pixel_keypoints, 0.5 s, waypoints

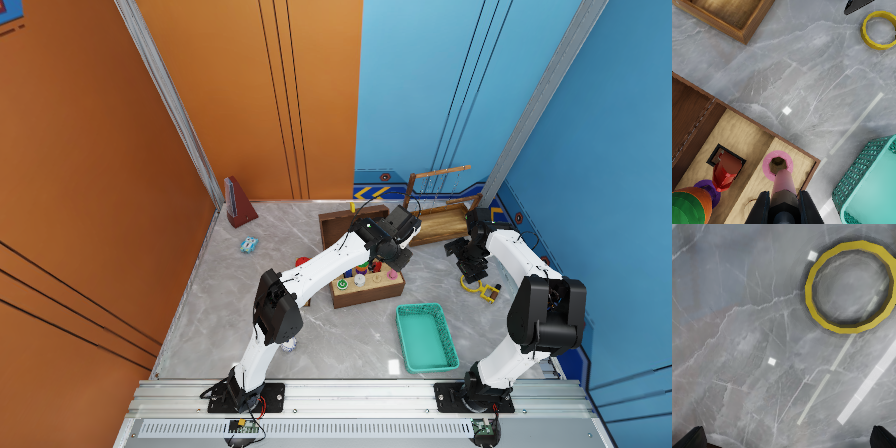R 398 141 900, 1 48 87, 38 81 -45, 93. L 181 97 810, 43 28 86, 67 54 -51, 17. Camera 879, -1 -65 -76

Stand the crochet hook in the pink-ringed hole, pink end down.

R638545556631552544639599515 L550536502564549509558544497
